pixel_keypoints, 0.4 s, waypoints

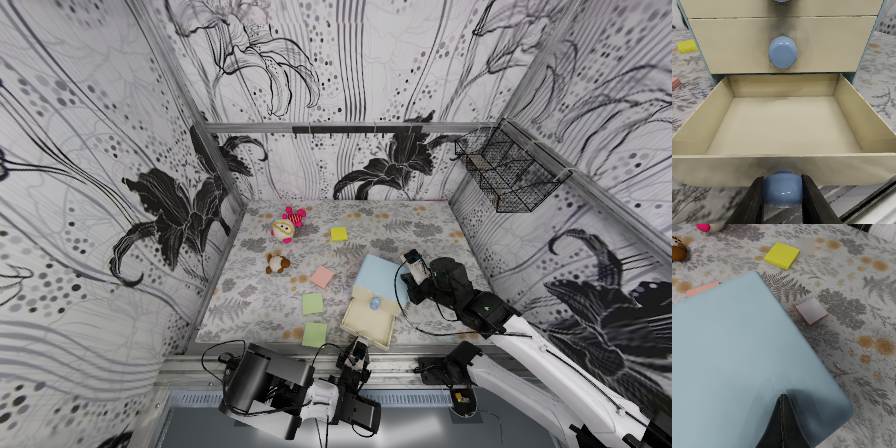R 221 175 658, -40 -5 91, 84 -42 34, 0. L 82 392 667, 40 -46 79, 90 33 -27, 28. Camera 799, 0 -64 -77

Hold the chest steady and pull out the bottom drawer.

R599599498563592491576578512 L512736497536686492514669503
